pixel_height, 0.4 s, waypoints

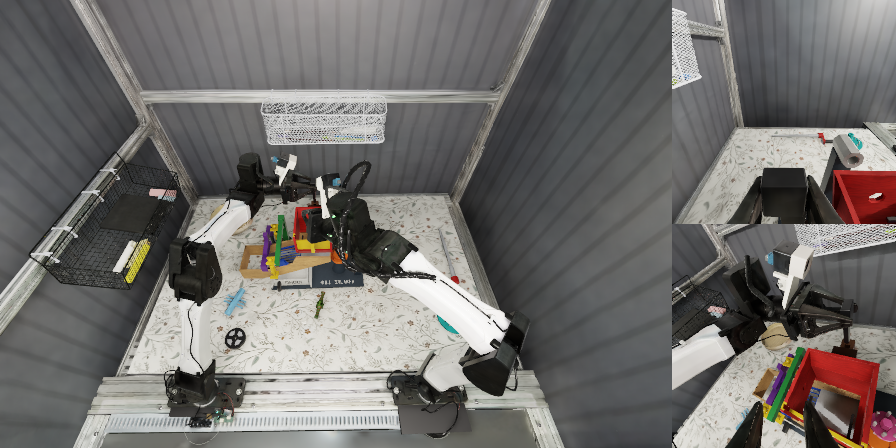R -65 506 441, -58 35 74, 81 35 47, 28. L -75 577 615, 100 2 3, 3 1 -100, 27. Camera 894, -1 78 63, 100 1 0

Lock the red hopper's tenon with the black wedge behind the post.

R311214387500500500501 L313191294499501500473
